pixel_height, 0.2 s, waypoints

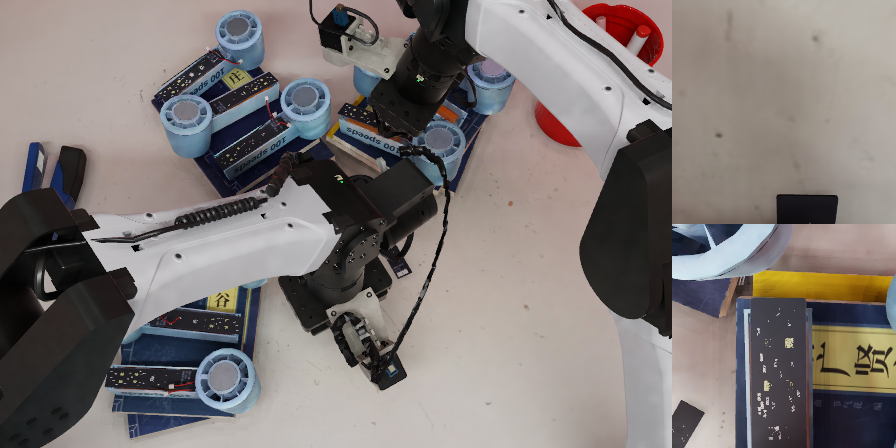R 70 609 431, -23 97 10, 53 4 85, 18. L 7 697 238, 2 100 2, -88 3 -48, 43. Camera 711, 1 90 44, 100 -1 0

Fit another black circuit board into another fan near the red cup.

R393119107502499500482 L328312008498500503457
